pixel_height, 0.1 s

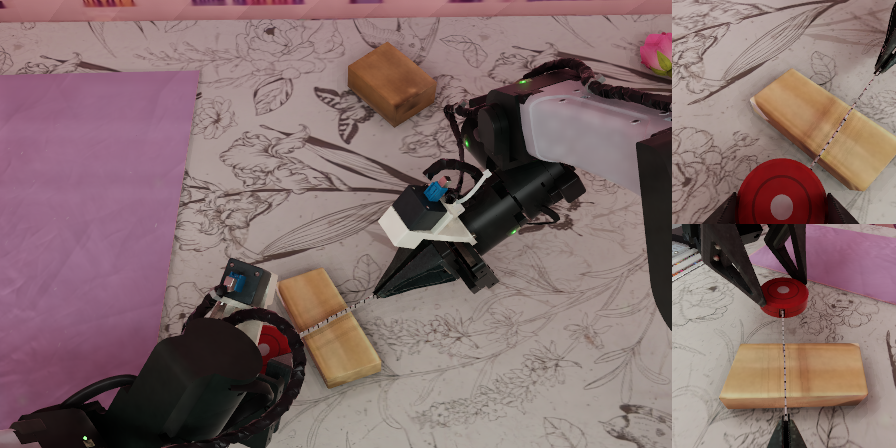R 23 646 329, -81 40 -43, -47 0 88, 2. L -95 642 262, 30 67 68, 92 -1 -39, 50. Camera 703, -4 85 53, 100 4 0

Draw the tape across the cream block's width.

R387287054500500501498 L259354060500499501459
